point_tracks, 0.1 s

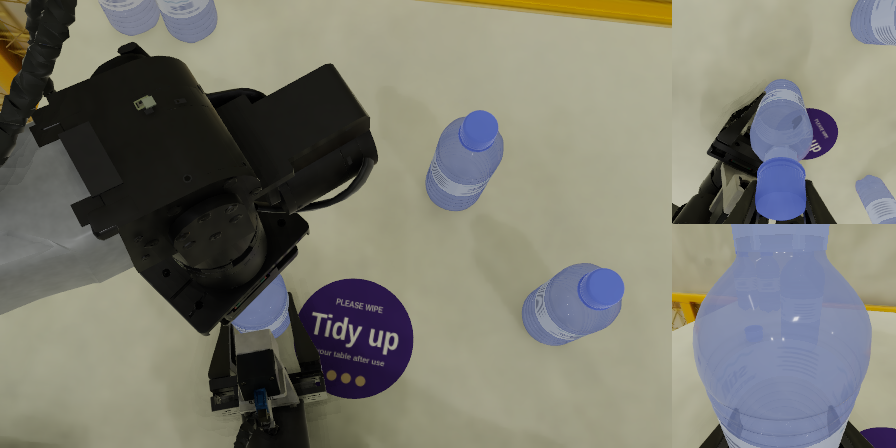R -73 83 655, -17 -93 34, 99 -16 5, 57. L -73 42 540, 1 30 95, 68 -70 21, 30. Camera 701, 0 -29 -96
0: (277.3, 441.8, 0.615)
1: (219.1, 318.1, 0.653)
2: (299.2, 304.4, 0.657)
10: (215.5, 233.4, 0.425)
11: (265.7, 255.4, 0.545)
12: (220.0, 301.1, 0.534)

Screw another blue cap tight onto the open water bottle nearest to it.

0: (277.3, 441.9, 0.615)
1: (240.3, 314.5, 0.654)
2: (278.3, 308.0, 0.656)
10: (221.3, 239.8, 0.440)
11: (255.1, 271.2, 0.557)
12: (237.5, 289.1, 0.553)
